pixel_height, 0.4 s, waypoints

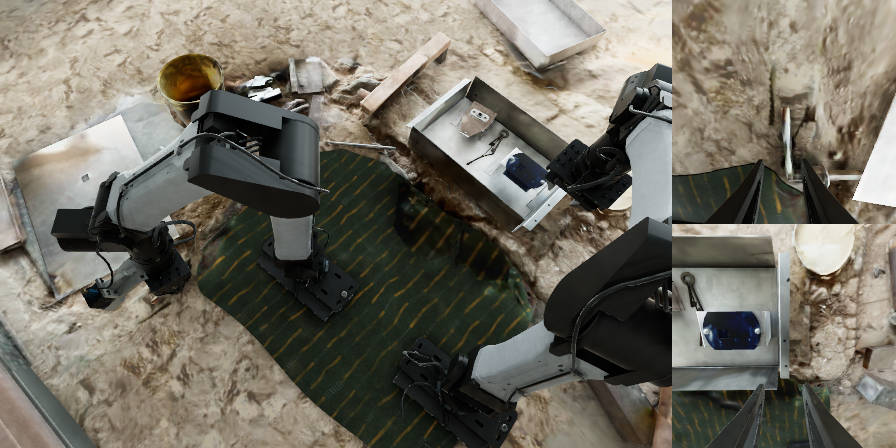R 394 560 293, 14 98 12, 67 0 -75, 40. L -308 664 165, -11 98 -18, -63 7 77, 40. Camera 688, 0 92 39, 100 0 0

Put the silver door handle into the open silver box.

R565193127500500500501 L171285004495495504499
